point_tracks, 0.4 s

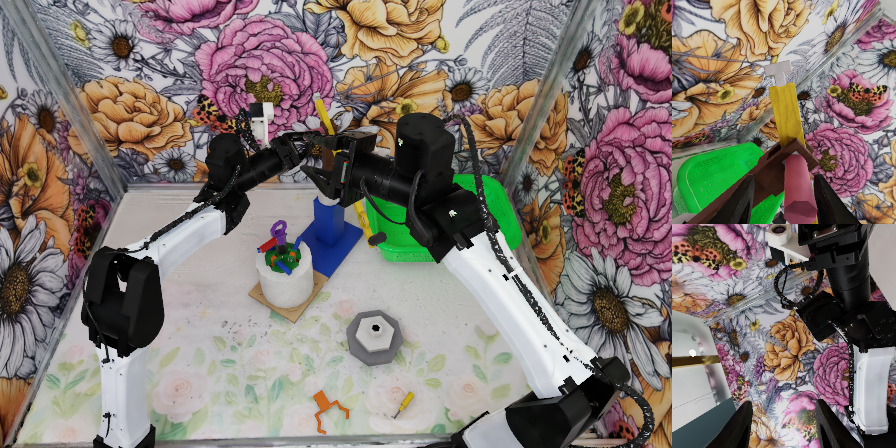R -38 -106 619, -84 -35 41, -16 89 42, 46. L -49 -174 835, 82 -51 25, 29 0 -96, 43. Camera 876, 0 -65 -76
0: (381.0, 177.5, 0.570)
1: (313.7, 132.2, 0.605)
2: (307.8, 174.3, 0.633)
10: (261.2, 166.9, 0.805)
11: (315.8, 135.5, 0.805)
12: (308.6, 141.8, 0.865)

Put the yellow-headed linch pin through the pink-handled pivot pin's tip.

0: (372.2, 208.2, 0.536)
1: (302.9, 171.3, 0.593)
2: (301.9, 216.1, 0.612)
10: (261.2, 166.8, 0.805)
11: (315.9, 135.4, 0.804)
12: (308.5, 141.8, 0.866)
